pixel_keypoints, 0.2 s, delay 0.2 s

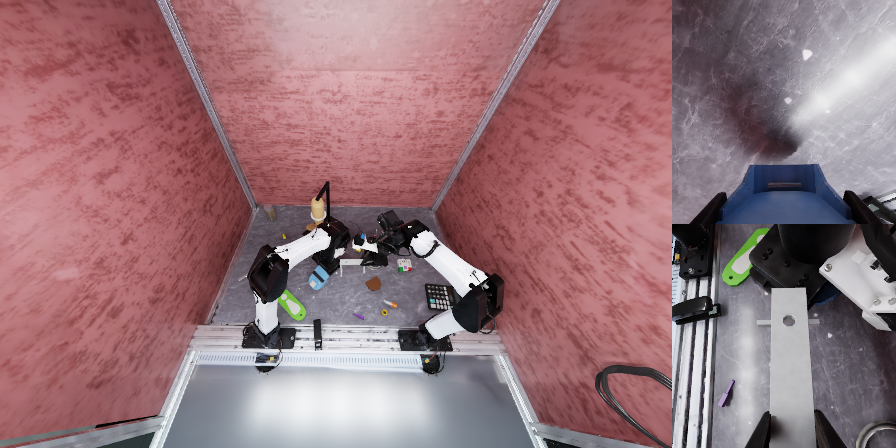R 107 146 736, -65 55 53, 5 -66 75, 24. L -48 197 832, -12 67 73, 71 57 -41, 68. Camera 873, 1 -64 -77

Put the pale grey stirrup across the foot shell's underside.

R550527498525548513524543487 L497557453495581475492567461
